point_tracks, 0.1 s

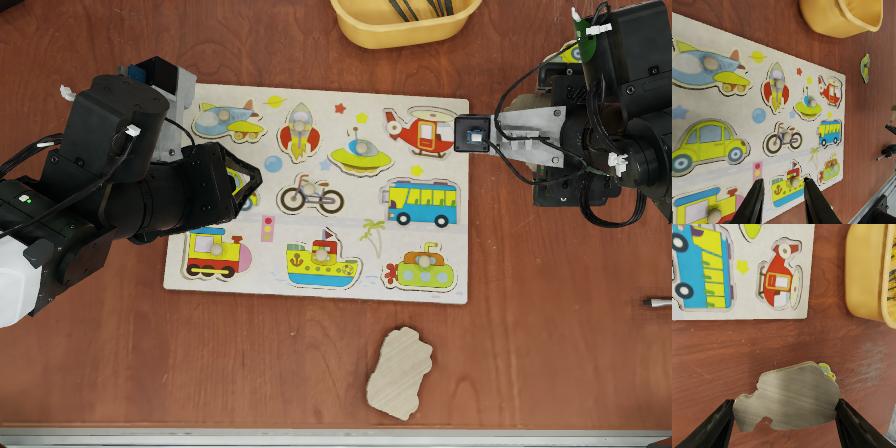R 195 -85 824, -18 -13 97, 1 -99 -13, 76. L -90 -39 809, 56 -15 82, 80 -17 -57, 29. Camera 850, 1 -30 -96
0: (607.2, 138.2, 0.707)
1: (542.9, 184.5, 0.831)
2: (547.5, 81.4, 0.818)
10: (141.3, 197.9, 0.711)
11: (257.6, 176.1, 0.795)
12: (218.2, 186.7, 0.823)

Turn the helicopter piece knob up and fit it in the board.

0: (593.3, 131.0, 0.696)
1: (481.9, 126.9, 0.795)
2: (504.3, 69.5, 0.787)
10: (174.8, 113.0, 0.705)
11: (319.9, 93.7, 0.741)
12: (297.4, 120.8, 0.783)
